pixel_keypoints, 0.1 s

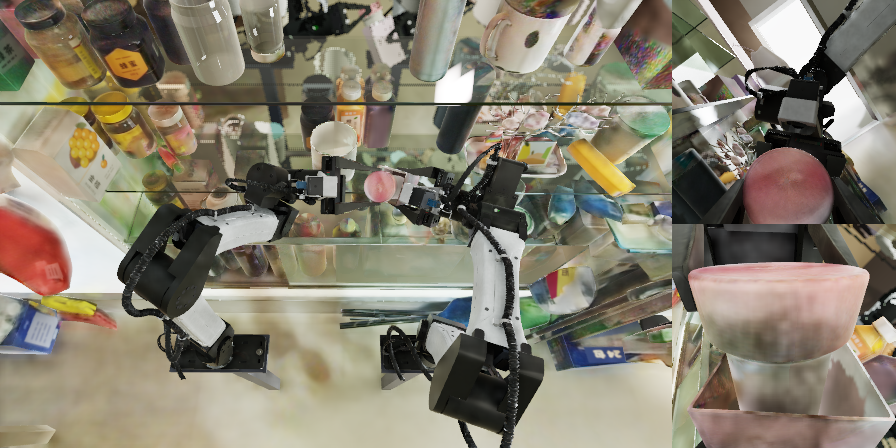R 121 -72 707, -84 -33 42, 26 -94 -22, 61. L 67 -66 645, 95 6 -30, -3 99 11, 55. Camera 951, 0 -47 -88

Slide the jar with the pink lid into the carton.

R623473498556472496568416498 L478439501540467499542417500
